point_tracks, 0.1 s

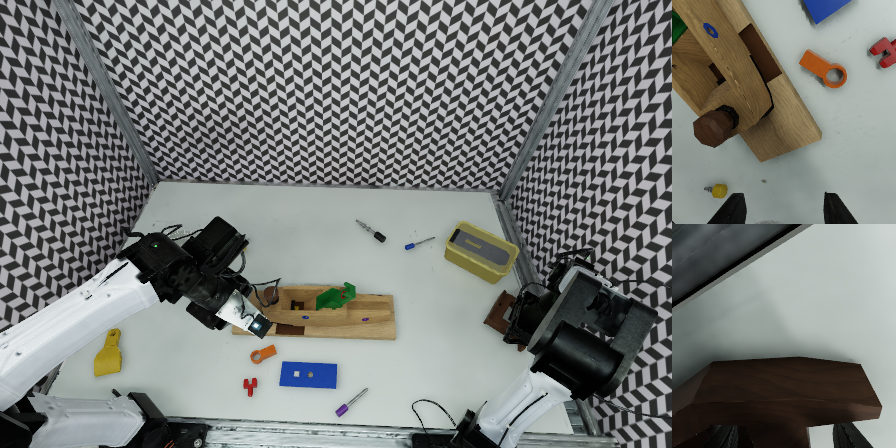R 417 248 838, -17 55 82, -51 66 -55, 54. L -197 166 697, 16 47 87, -55 77 -32, 45. Camera 817, 1 -65 -76
0: (544.9, 310.7, 0.740)
1: (515.2, 315.8, 0.859)
2: (507.9, 341.6, 0.818)
10: (207.9, 289.2, 0.593)
11: (225.9, 322.2, 0.687)
12: (246.9, 294.4, 0.708)

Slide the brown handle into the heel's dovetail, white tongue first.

0: (544.0, 310.8, 0.742)
1: (514.5, 316.0, 0.861)
2: (507.3, 342.0, 0.819)
10: (207.9, 289.1, 0.593)
11: (226.0, 322.1, 0.687)
12: (246.9, 294.4, 0.708)
